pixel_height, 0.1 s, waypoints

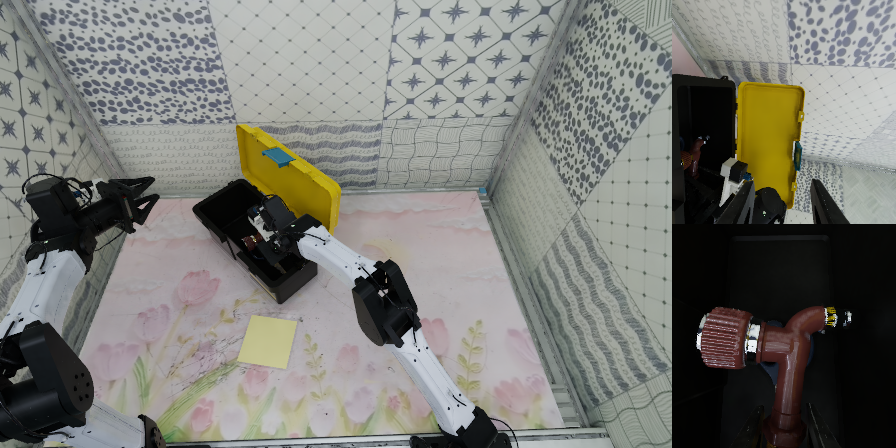R -176 820 581, -41 82 41, 71 0 71, 29. L -405 577 566, 48 22 85, 8 -97 21, 41. Camera 893, 0 78 63, 100 0 0

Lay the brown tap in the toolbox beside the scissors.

R272256031498500498471 L150190316500500501501
